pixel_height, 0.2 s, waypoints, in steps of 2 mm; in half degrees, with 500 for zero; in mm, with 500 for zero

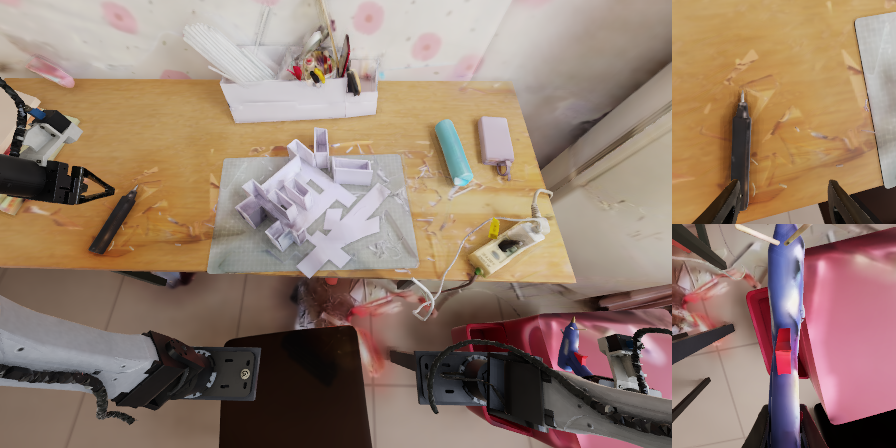R 513 639 -81, 8 97 23, 98 -4 -18, 21. L -459 430 262, 20 92 35, 97 -14 -19, 63. Camera 1291, -1 92 40, 100 1 0

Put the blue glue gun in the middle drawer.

R566390312490490502479 L085200421502506507501
